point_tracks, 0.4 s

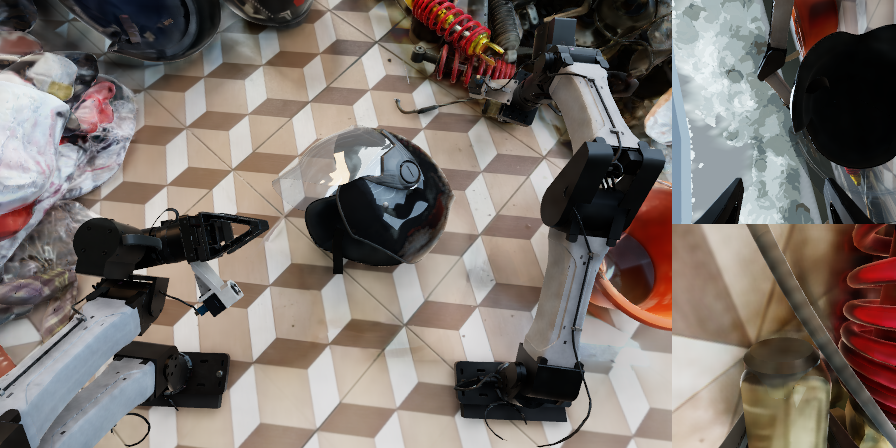R 396 -263 826, 6 -2 100, 35 -93 -4, 43. L -117 4 524, 98 -20 1, -1 -1 100, 60. Camera 731, -2 -32 -95
0: (532.4, 92.2, 0.706)
1: (502.2, 123.1, 0.827)
2: (512.4, 97.3, 0.824)
10: (175.9, 242.8, 0.523)
11: (261.8, 226.3, 0.564)
12: (250.1, 227.0, 0.484)

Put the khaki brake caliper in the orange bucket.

0: (543.3, 83.3, 0.660)
1: (512.6, 109.4, 0.780)
2: (516.0, 100.5, 0.780)
10: (176.0, 242.8, 0.523)
11: (261.9, 226.4, 0.564)
12: (250.2, 227.0, 0.484)
